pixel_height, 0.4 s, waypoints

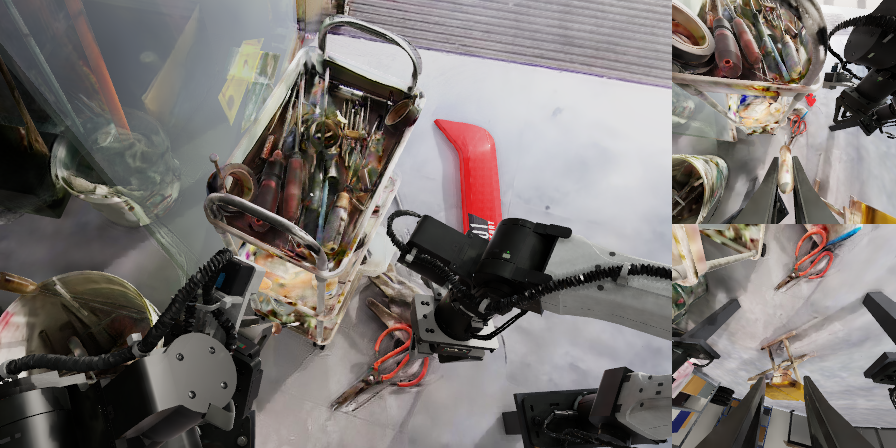R 150 656 103, -21 93 -30, 98 20 -7, 39. L -67 523 107, 46 68 57, 86 -20 -46, 14. Camera 1044, 3 91 41, 100 -4 0

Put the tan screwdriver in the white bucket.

R423363305523436501489 L185334486476449504486
